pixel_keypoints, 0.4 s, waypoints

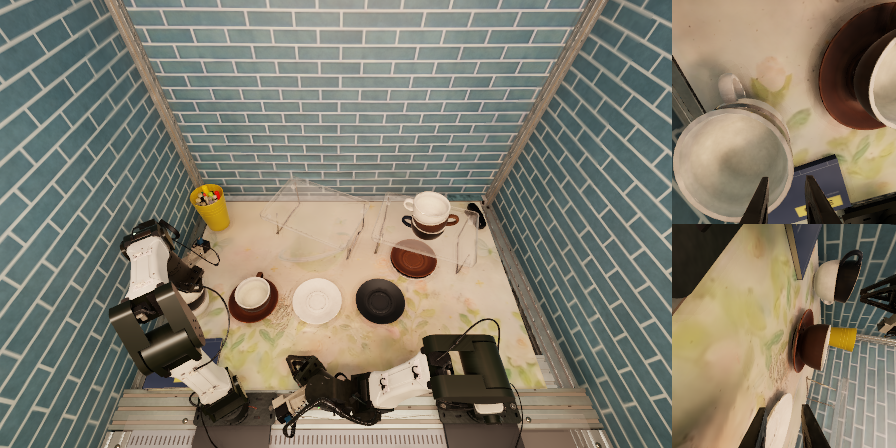R -112 356 771, -72 -17 67, -32 -78 -54, 27. L -396 179 840, 7 57 82, 94 24 -24, 25. Camera 892, 0 -65 -76

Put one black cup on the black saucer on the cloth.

R489742499462713502452697497 L339570506369603501354595505
